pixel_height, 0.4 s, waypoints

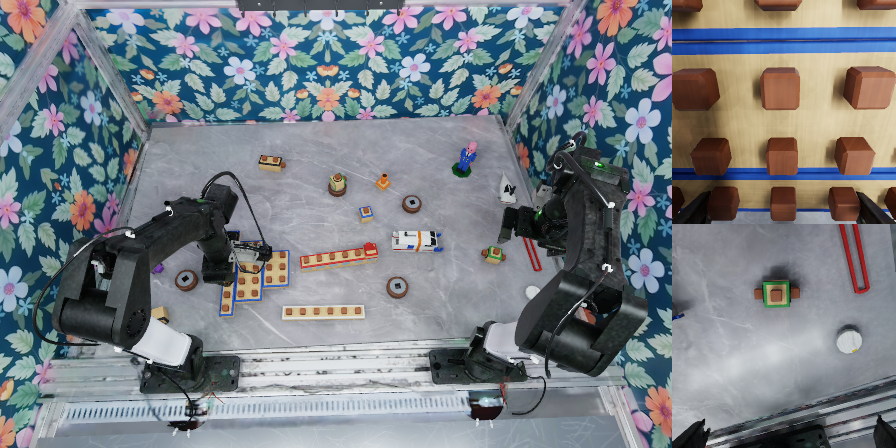R 401 695 368, 2 100 6, 95 0 -31, 96. L -251 830 374, 0 100 0, 4 0 -100, 77. Camera 877, 1 86 51, 100 -1 0

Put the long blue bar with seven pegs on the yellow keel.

R525245182 L228268047500500500519
